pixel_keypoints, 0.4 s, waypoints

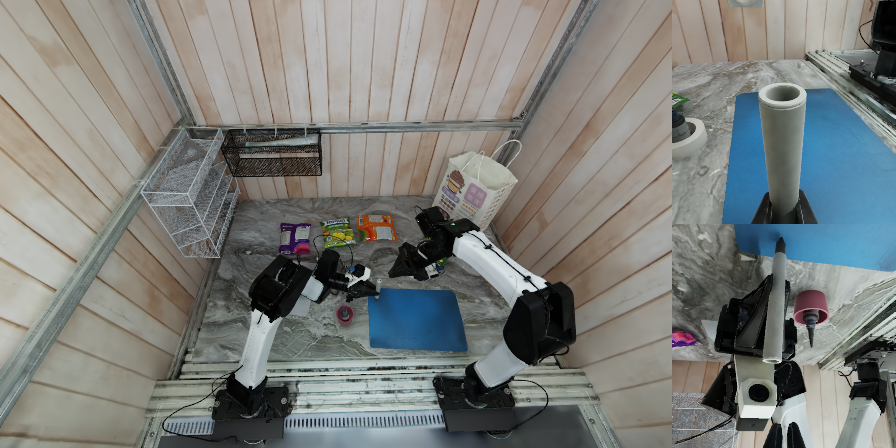R 167 146 804, -65 54 53, 11 76 -64, 6. L 131 221 903, 97 24 -7, -23 74 -64, 13. Camera 905, -2 -64 -76

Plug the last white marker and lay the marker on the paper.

R613547474575561496577580481 L503581477539599485539590477
